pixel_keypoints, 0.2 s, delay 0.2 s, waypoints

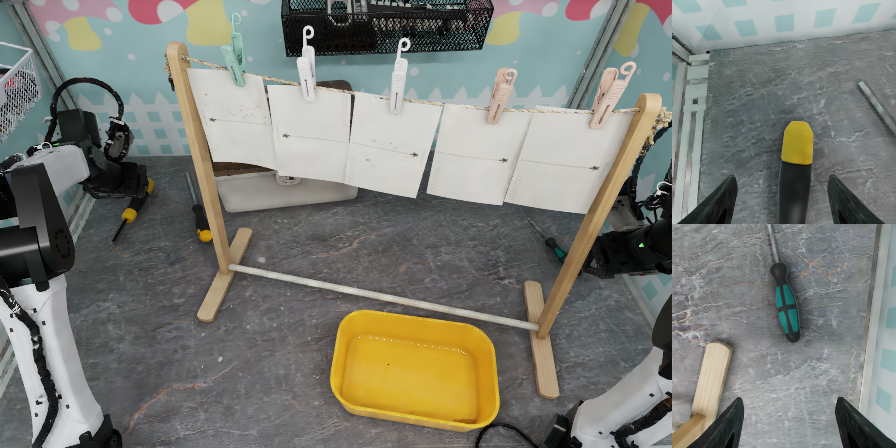R 465 71 741, -4 35 94, 99 -8 7, 67. L -449 -88 935, -5 5 100, 100 7 4, 68. Camera 698, 0 -67 -75

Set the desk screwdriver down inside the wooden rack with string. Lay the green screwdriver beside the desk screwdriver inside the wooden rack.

R794497612726535589762520603 L268426499314442499277438500
